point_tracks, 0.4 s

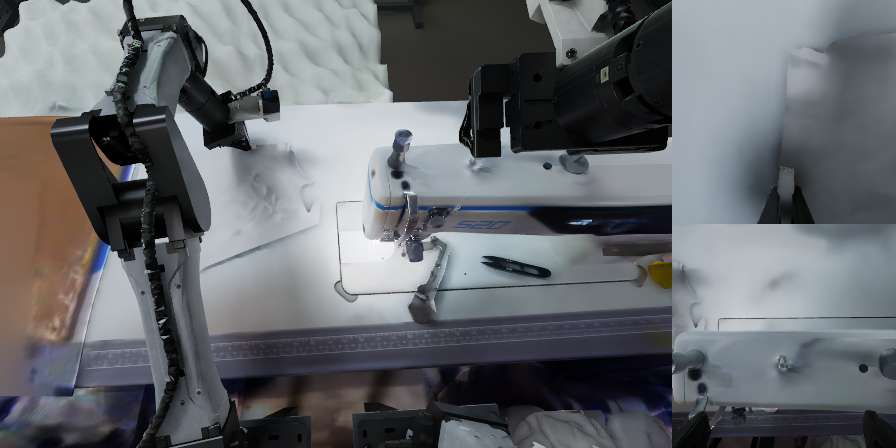R 169 -86 305, -2 -4 100, 100 -5 2, 93. L -182 -159 655, 30 32 90, 21 90 -38, 9. Camera 538, 2 -45 -89
0: (640.7, 79.6, 0.186)
1: (457.9, 134.2, 0.304)
2: (577.9, 129.4, 0.307)
10: (205.6, 105.7, 0.547)
11: (245.8, 150.0, 0.650)
12: (244.3, 138.5, 0.661)

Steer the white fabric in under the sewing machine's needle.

0: (640.7, 79.7, 0.186)
1: (457.8, 134.2, 0.304)
2: (577.9, 129.4, 0.307)
10: (176.6, 112.5, 0.536)
11: (220.8, 150.1, 0.646)
12: (216.5, 143.1, 0.652)
